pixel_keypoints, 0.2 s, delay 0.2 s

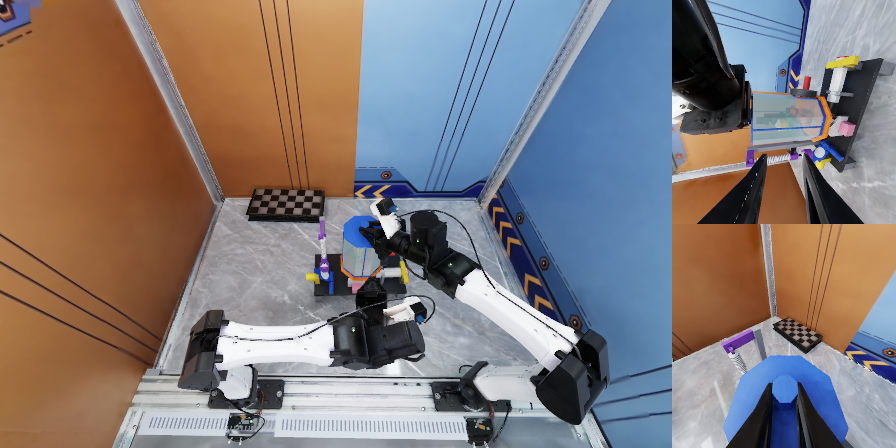R 81 11 739, -70 -33 64, 69 -56 46, 22. L 90 153 681, 14 -52 84, 11 85 51, 37. Camera 897, -1 -64 -77

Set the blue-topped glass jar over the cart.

R568534508527512514532506501 L535655500537604498536583503
